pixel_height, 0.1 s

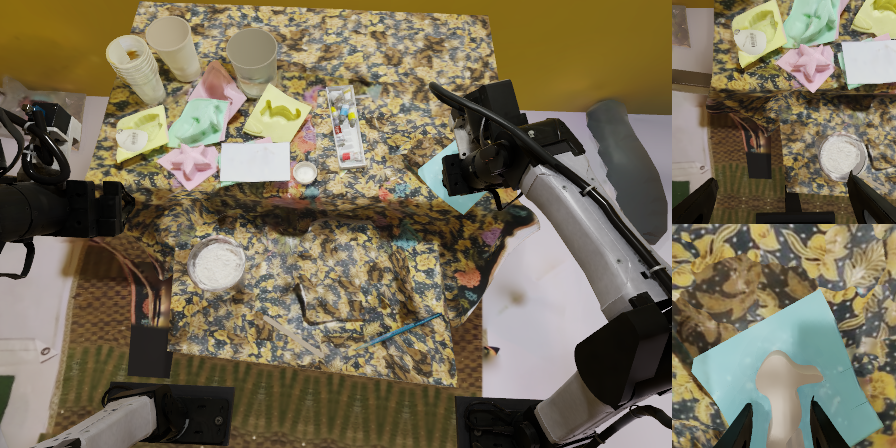R 216 672 334, -6 95 31, 98 0 19, 38. L -321 509 219, 4 89 46, 100 -1 -5, 92. Camera 816, 0 94 35, 100 0 0

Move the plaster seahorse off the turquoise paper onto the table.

R458178146501500500490 L092202307
